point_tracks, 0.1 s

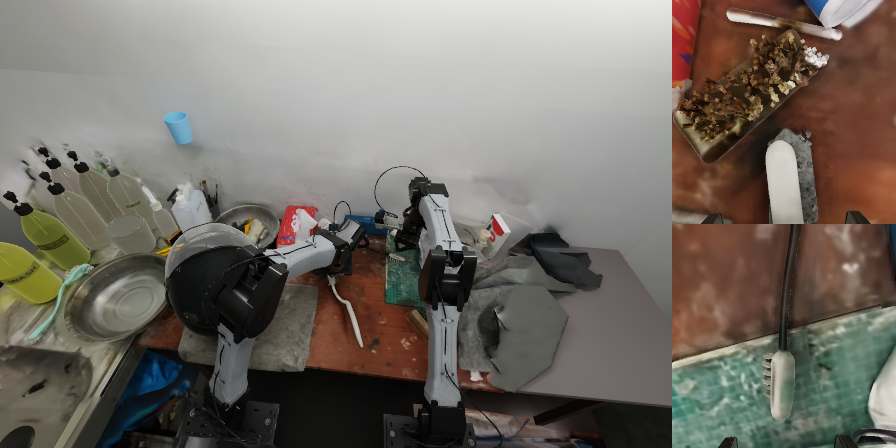R 211 63 966, -18 58 79, 36 -71 60, 47. L -12 131 919, -8 28 96, 100 0 8, 61. Camera 837, 3 -68 -73
0: (415.4, 221.8, 0.871)
1: (398.6, 251.4, 0.946)
2: (403.2, 235.9, 0.986)
10: (334.9, 260.2, 0.804)
11: (345.0, 266.4, 0.922)
12: (319.0, 266.7, 0.915)

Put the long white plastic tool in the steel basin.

0: (415.4, 221.7, 0.871)
1: (398.6, 251.3, 0.946)
2: (403.2, 236.0, 0.986)
10: (336.2, 263.4, 0.826)
11: (345.9, 270.2, 0.943)
12: (320.6, 272.1, 0.935)
